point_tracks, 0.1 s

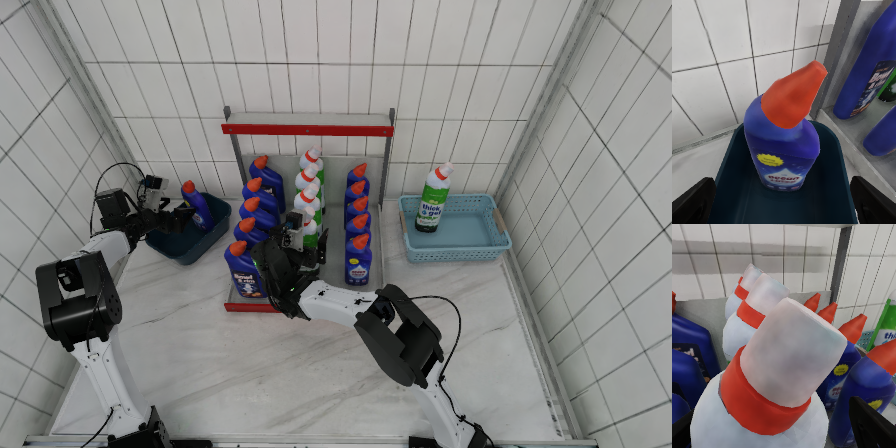R -69 11 901, 32 -67 67, 95 24 -21, 91. L -437 -50 1026, 44 -39 81, 89 32 -33, 91. Camera 900, 0 -65 -76
0: (287.7, 265.1, 0.820)
1: (286.8, 223.2, 0.912)
2: (329.1, 234.2, 0.889)
10: (141.6, 222.6, 0.928)
11: (194.2, 212.2, 1.007)
12: (164.2, 200.1, 1.044)

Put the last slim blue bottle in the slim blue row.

0: (284.3, 269.1, 0.811)
1: (282.5, 226.3, 0.903)
2: (325.9, 237.4, 0.882)
10: (155.0, 216.9, 0.954)
11: (204.5, 205.8, 1.036)
12: (173.5, 194.9, 1.069)
